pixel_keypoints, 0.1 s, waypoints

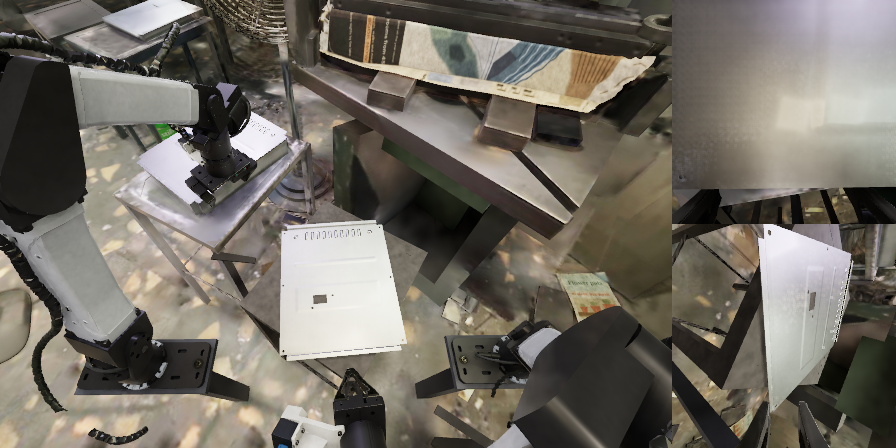R 25 247 461, -9 -31 95, -7 -95 -31, 22. L -246 -78 667, -17 43 89, 62 -65 44, 92. Camera 561, 1 -56 -83

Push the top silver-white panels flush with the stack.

R529855501516752502515718499 L379394520408423519367467514
